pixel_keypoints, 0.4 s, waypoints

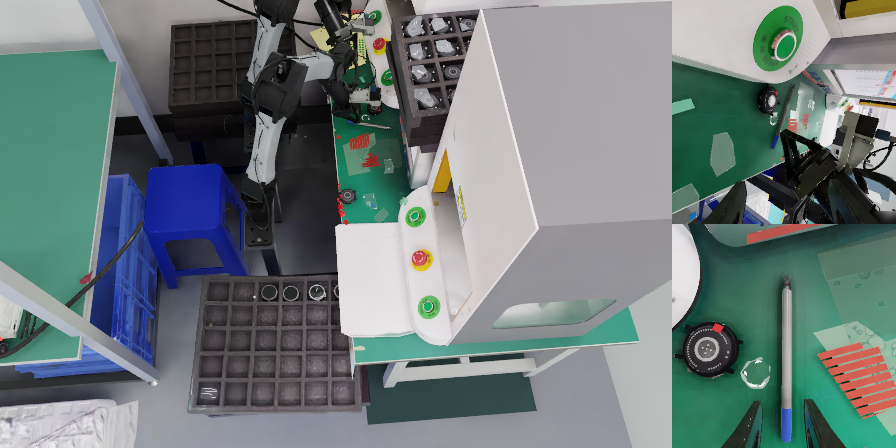R 64 -324 1632, 48 47 74, -17 88 -45, 31. L 47 -491 1627, 46 87 17, 24 6 -97, 58. Camera 1353, 0 -44 -90

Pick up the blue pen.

R502308516522341513519356515 L497201500519253503512260497
